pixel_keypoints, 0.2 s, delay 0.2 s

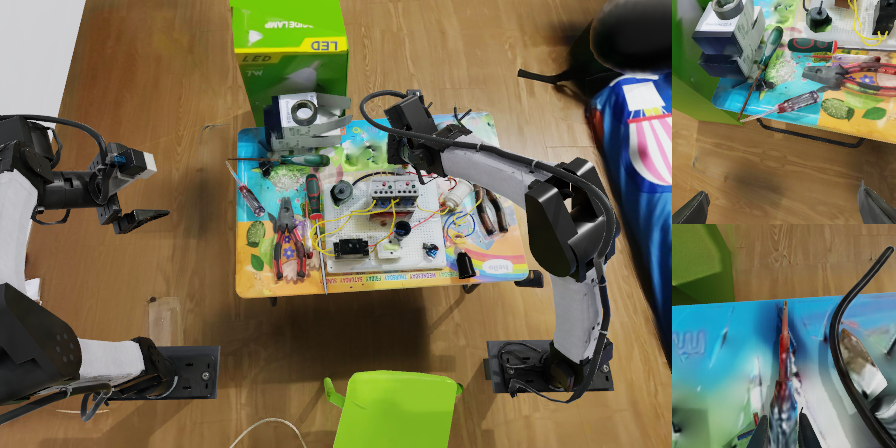R 152 -173 955, -2 -24 97, 100 -2 2, 16. L -313 -63 741, 66 -8 74, 32 93 -18, 91. Camera 854, 1 -34 -94

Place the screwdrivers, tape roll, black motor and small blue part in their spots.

R588365416567350420576351422 L243448500328492499312401501
